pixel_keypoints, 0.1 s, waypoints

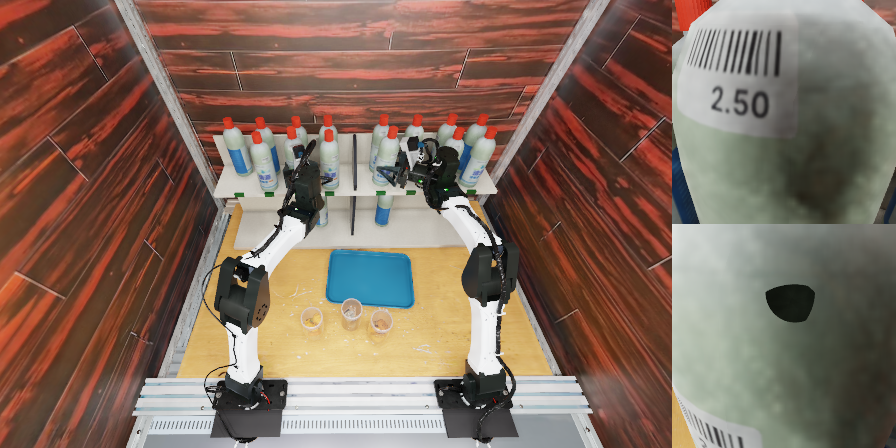R 149 -190 850, -90 -34 26, 43 -73 53, 57. L -124 -189 849, -35 -73 59, 94 -28 20, 58. Camera 902, -1 -63 -78

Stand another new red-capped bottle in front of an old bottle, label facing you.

R582433519541430514550406529 L473455520476414525448424519
